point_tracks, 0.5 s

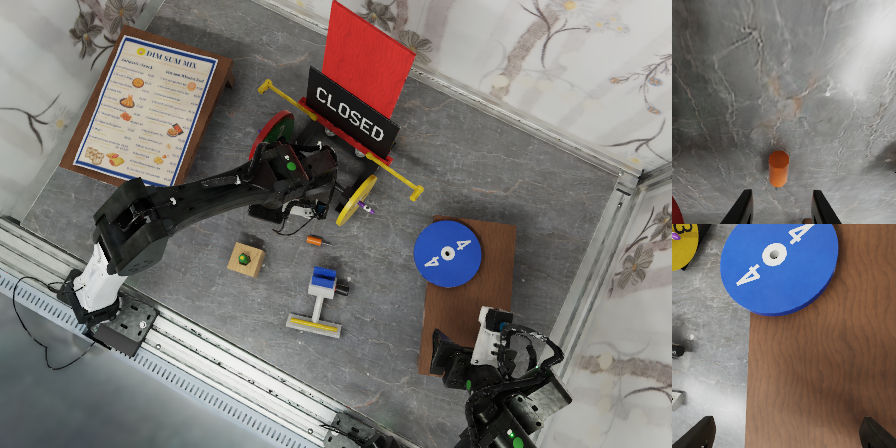R 218 201 847, -9 -44 90, 97 16 18, 88. L -147 -48 1005, -29 10 95, -24 95 -18, 37. Camera 1022, -1 -18 -98
0: (486.8, 390.9, 0.740)
1: (432.3, 336.0, 0.838)
2: (489.9, 343.3, 0.857)
10: (274.8, 190.9, 0.890)
11: (261.1, 213.9, 0.999)
12: (268.5, 187.6, 1.010)

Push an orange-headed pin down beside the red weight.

0: (486.9, 391.0, 0.740)
1: (432.3, 336.0, 0.838)
2: (490.2, 343.3, 0.857)
10: (272.5, 190.7, 0.891)
11: (257.0, 212.5, 0.999)
12: (264.9, 185.7, 1.009)
